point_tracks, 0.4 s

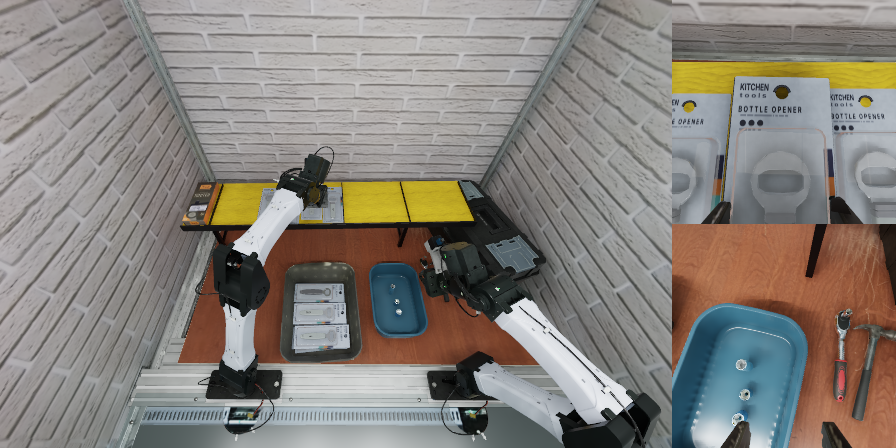R 264 144 771, -17 1 99, 96 -20 17, 42. L -80 -85 892, -4 -3 100, 100 -1 4, 50. Camera 886, 1 -63 -78
0: (453.9, 283.2, 0.653)
1: (418.7, 277.3, 0.766)
2: (438.6, 272.1, 0.777)
10: (309.4, 195.7, 0.772)
11: (322.3, 198.2, 0.893)
12: (301.1, 198.3, 0.891)

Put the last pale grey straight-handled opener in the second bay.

0: (454.0, 283.3, 0.653)
1: (418.8, 277.2, 0.766)
2: (438.7, 272.1, 0.776)
10: (308.6, 198.4, 0.781)
11: (321.5, 201.0, 0.901)
12: (300.9, 201.3, 0.900)
